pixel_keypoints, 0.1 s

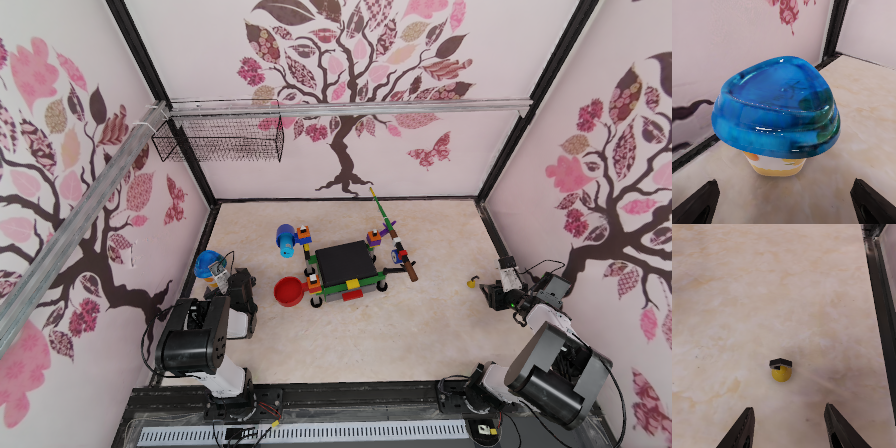R 479 191 879, -13 -16 98, 98 -16 11, 53. L -360 182 917, -63 -31 71, 74 -52 43, 93. Camera 888, -1 -64 -77

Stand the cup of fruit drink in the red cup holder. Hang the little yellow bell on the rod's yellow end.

R681617510639594506663587508 L403612500405568502371602498
